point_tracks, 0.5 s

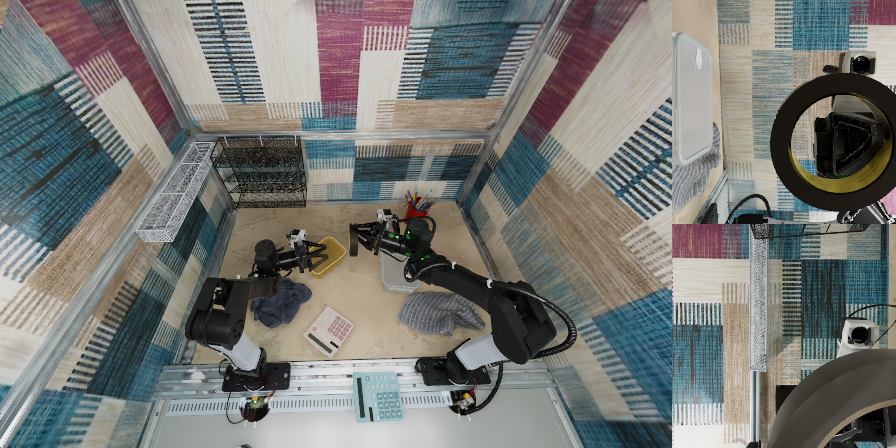R 59 20 759, -92 -29 26, 1 64 77, 20. L -41 95 810, 97 -21 15, -2 -64 -77, 49. Camera 901, -1 -63 -78
0: (392.9, 242.2, 0.728)
1: (355.3, 226.4, 0.744)
2: (354.7, 234.4, 0.774)
10: (287.6, 260.9, 0.792)
11: (323.0, 246.7, 0.784)
12: (324.2, 258.0, 0.837)

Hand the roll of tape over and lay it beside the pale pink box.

0: (392.9, 242.3, 0.728)
1: (355.1, 228.7, 0.752)
2: (354.8, 232.7, 0.767)
10: (305.0, 256.4, 0.804)
11: (340.4, 243.4, 0.793)
12: (340.4, 255.0, 0.845)
